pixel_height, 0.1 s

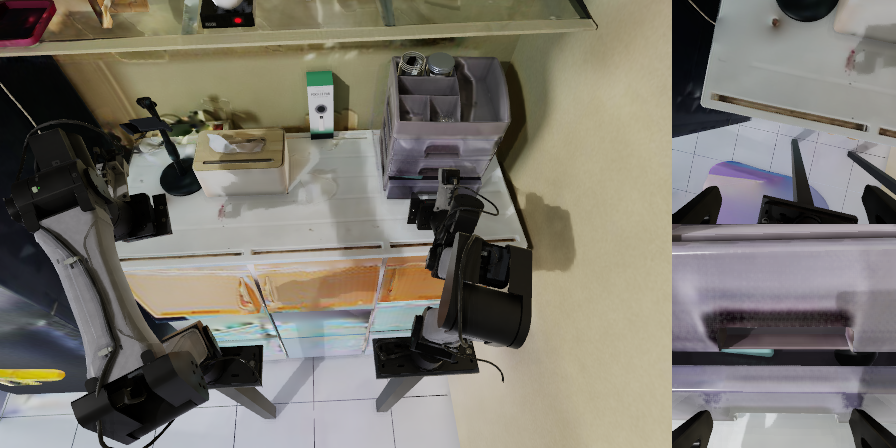R 231 740 531, -2 36 93, 100 3 2, 91. L -340 577 345, -11 91 39, 96 0 27, 92. Camera 779, 0 85 52, 100 0 0

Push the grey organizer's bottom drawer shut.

R435186052509503497501 L138228202500500500501
